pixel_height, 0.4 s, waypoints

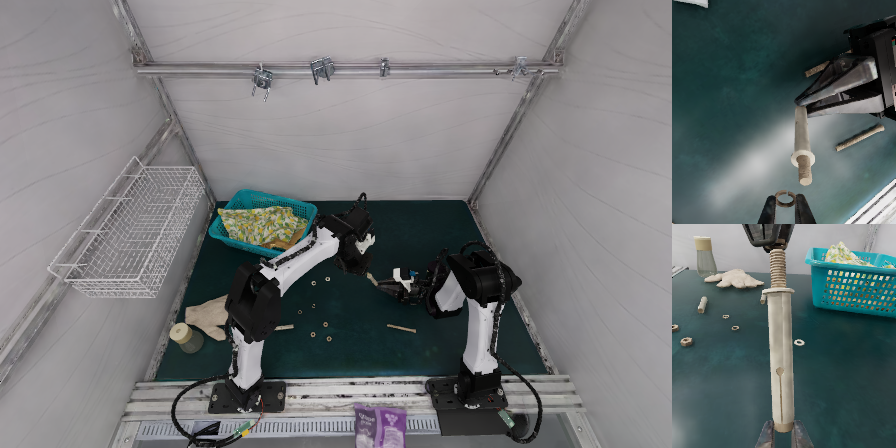R 151 824 433, -99 10 14, 14 -7 99, 10. L 83 730 428, 38 93 5, 81 -30 -51, 11. Camera 882, 0 76 65, 100 -1 0

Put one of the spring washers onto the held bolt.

R380285058500500500490 L365271157501501496489
